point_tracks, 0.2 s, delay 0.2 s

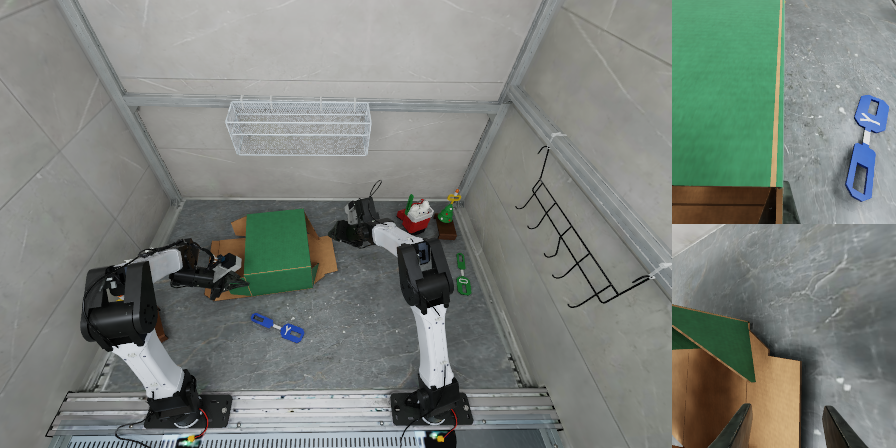R 1 43 1041, -61 14 78, 78 30 55, 47. L -273 178 881, 85 24 47, 16 73 -66, 2. Camera 876, 2 -65 -76
0: (359.0, 232.2, 0.947)
1: (328.8, 233.4, 1.022)
2: (343.4, 238.7, 1.059)
10: (202.5, 277.2, 0.826)
11: (244.9, 286.6, 0.874)
12: (245.2, 280.2, 0.889)

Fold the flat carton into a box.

0: (355.7, 234.0, 0.968)
1: (326.7, 234.2, 1.045)
2: (341.5, 239.5, 1.082)
10: (203.8, 278.7, 0.829)
11: (245.4, 288.7, 0.880)
12: (245.8, 282.9, 0.894)
